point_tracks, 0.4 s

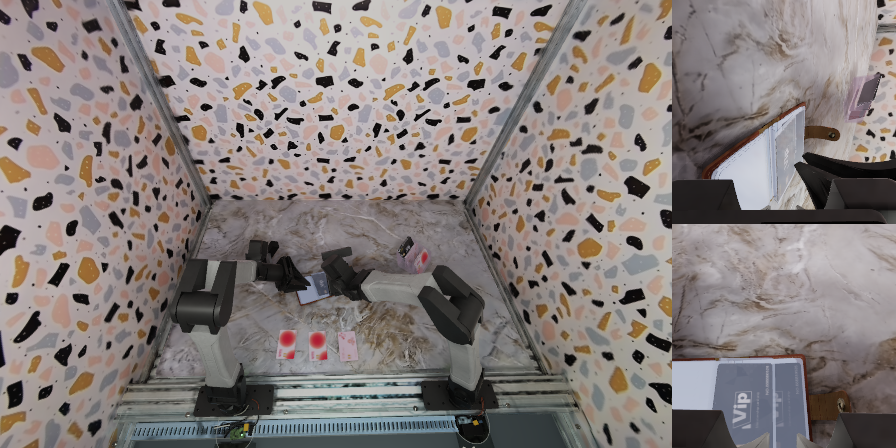R -3 217 954, -27 -1 96, 95 -19 26, 23. L -101 209 923, 78 19 60, 54 -68 -49, 22. Camera 883, 3 -66 -75
0: (345.5, 295.8, 0.838)
1: (329.2, 288.4, 0.948)
2: (340.9, 285.3, 0.959)
10: (272.9, 284.2, 0.851)
11: (308.8, 282.7, 0.913)
12: (302.7, 289.8, 0.933)

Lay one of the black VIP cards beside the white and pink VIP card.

0: (347.5, 297.3, 0.842)
1: (332.4, 290.6, 0.954)
2: (344.5, 287.2, 0.964)
